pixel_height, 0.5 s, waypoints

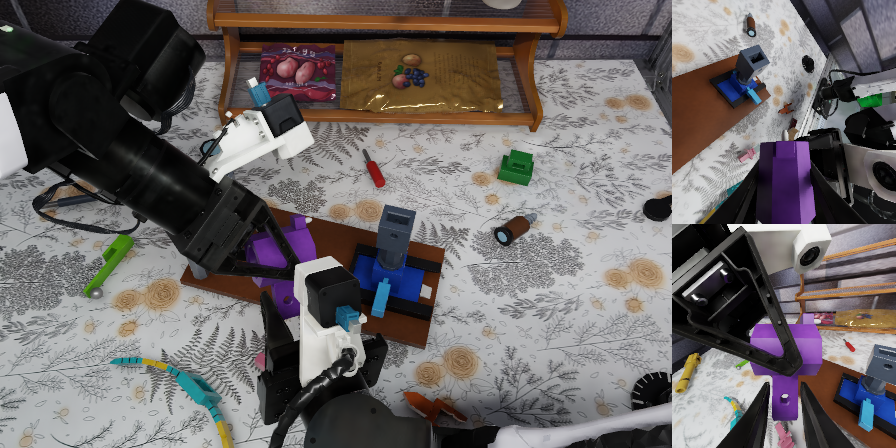R -39 429 227, -41 11 90, 90 17 39, 33. L -47 395 251, 71 69 -14, 43 -58 -69, 42. Camera 590, 1 81 59, 100 -1 0

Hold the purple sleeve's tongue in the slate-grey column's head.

R309340167500500497499 L303224218514516497458
